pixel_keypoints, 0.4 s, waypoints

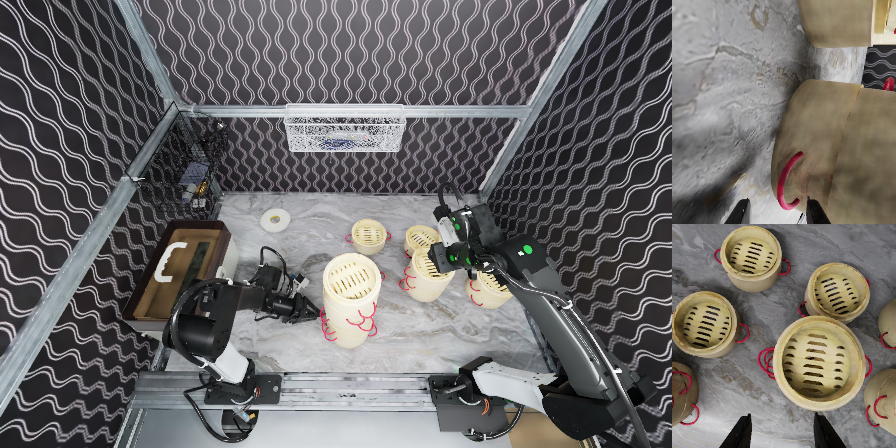R 260 75 713, -15 8 99, 96 -23 16, 37. L -64 283 871, 87 34 36, 49 -52 -70, 33. Camera 895, 0 -62 -79

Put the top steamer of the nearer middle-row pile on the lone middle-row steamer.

R640541567602542559624536556 L436606488476613485468624492
